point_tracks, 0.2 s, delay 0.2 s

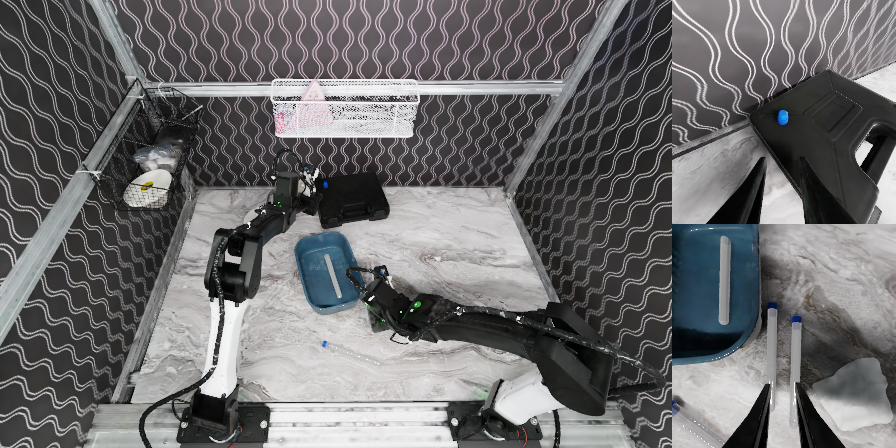R 119 223 874, -12 11 99, 97 -19 14, 25. L -68 -95 1091, 42 -30 86, 88 35 -31, 34. Camera 886, 0 -62 -78
0: (395.3, 317.0, 0.755)
1: (373.4, 311.4, 0.871)
2: (389.8, 307.5, 0.877)
10: (295.6, 204.0, 0.988)
11: (322.3, 197.6, 1.082)
12: (307.8, 192.2, 1.099)

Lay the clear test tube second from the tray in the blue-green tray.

0: (388.1, 316.1, 0.760)
1: (367.6, 308.6, 0.877)
2: (384.3, 305.2, 0.882)
10: (293.4, 198.1, 0.967)
11: (321.5, 189.9, 1.057)
12: (306.6, 184.2, 1.074)
